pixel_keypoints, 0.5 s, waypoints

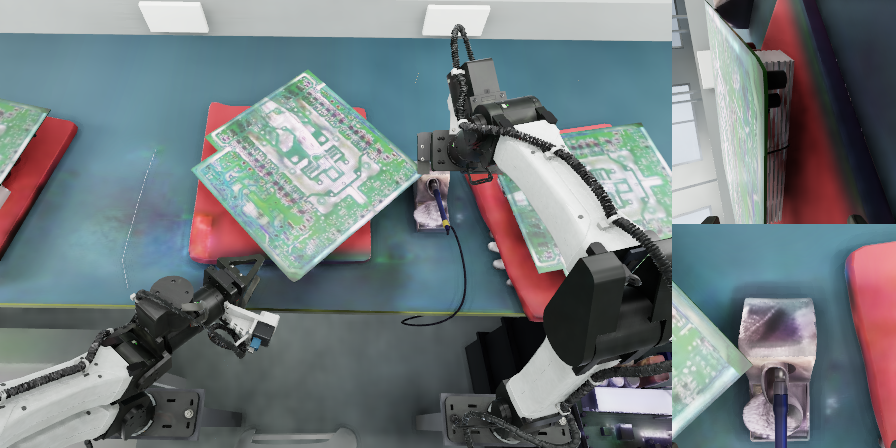R 205 -114 776, 0 4 100, 100 0 0, 94. L -142 83 764, 62 -45 64, -26 66 71, 57. Camera 820, 0 -43 -90

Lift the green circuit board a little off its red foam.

R634384500582405500645405500 L378612526431568509434536508
